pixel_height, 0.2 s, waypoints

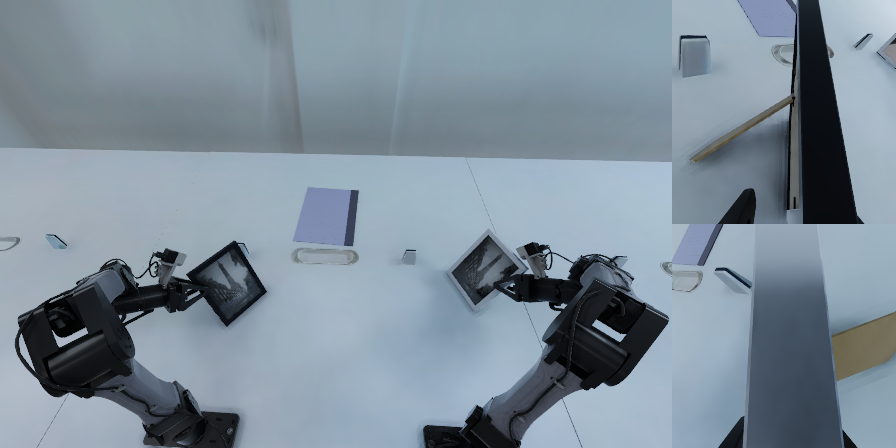R 446 715 435, -54 65 53, 84 46 29, 44. L -369 702 420, 72 49 49, 69 -45 -57, 45. Camera 828, -1 73 68, 100 1 0

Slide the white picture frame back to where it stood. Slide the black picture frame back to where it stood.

R504281115502501497499 L202286132504500500499
